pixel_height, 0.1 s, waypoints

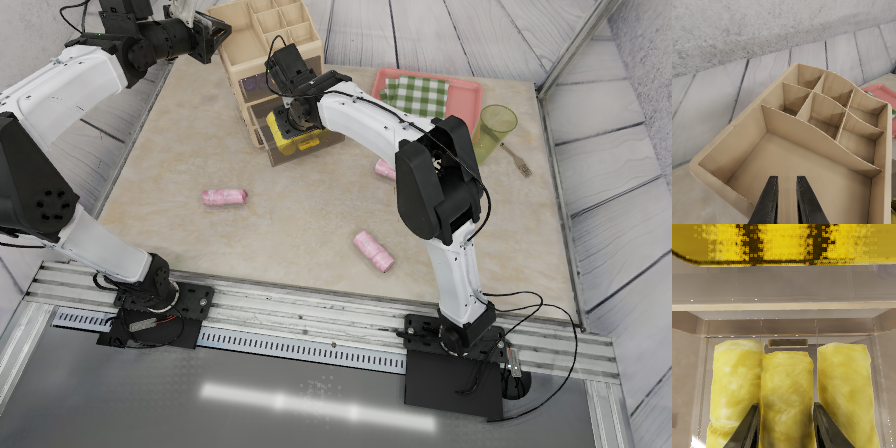R -92 576 527, -25 80 54, 91 1 42, 39. L -225 417 624, 55 35 76, 80 2 -60, 13. Camera 708, 0 91 42, 100 0 0

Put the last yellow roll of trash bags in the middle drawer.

R299121138498501498505 L224038271494498501499
